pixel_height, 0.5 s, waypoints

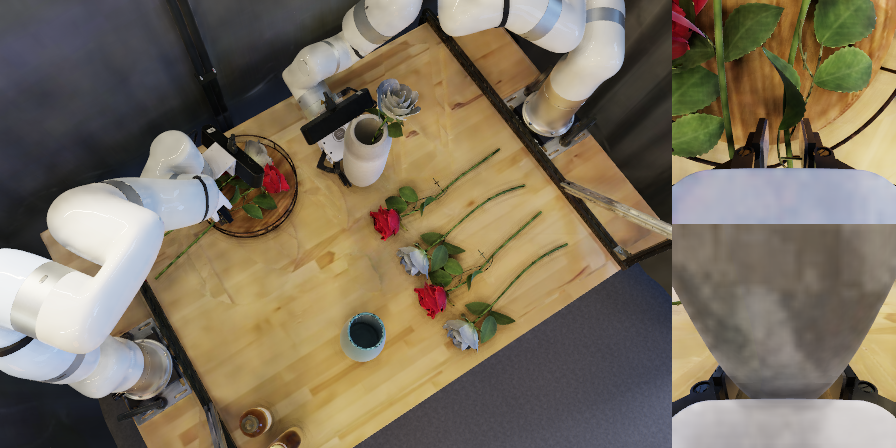R 68 1235 471, 54 27 -80, -83 0 -56, 76. L -256 1206 371, 10 99 -10, 72 -14 -68, 27. Camera 1258, 0 96 28, 100 0 0

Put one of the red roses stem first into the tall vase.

R364176023500500500490 L220214052500500500473
